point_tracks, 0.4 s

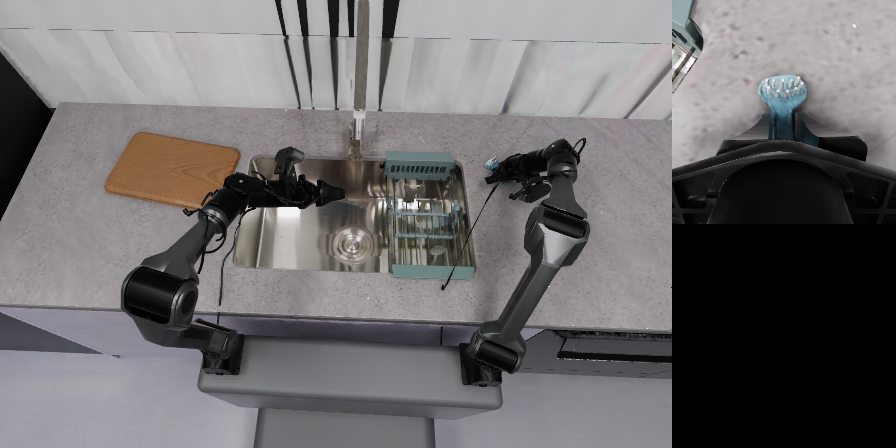R 465 -153 1145, -18 -1 98, 88 -45 15, 19. L -9 -66 909, 84 -2 55, -55 0 84, 53. Camera 1177, -1 -48 -87
0: (527.5, 164.2, 1.027)
1: (494.6, 172.9, 1.142)
2: (506.0, 167.0, 1.148)
10: (283.7, 193.4, 0.844)
11: (323.7, 195.7, 0.940)
12: (341.3, 193.8, 0.879)

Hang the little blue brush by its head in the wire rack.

0: (534.8, 157.9, 0.978)
1: (501.9, 166.0, 1.094)
2: (507.8, 162.7, 1.098)
10: (283.7, 193.4, 0.844)
11: (323.6, 195.7, 0.940)
12: (341.3, 193.8, 0.878)
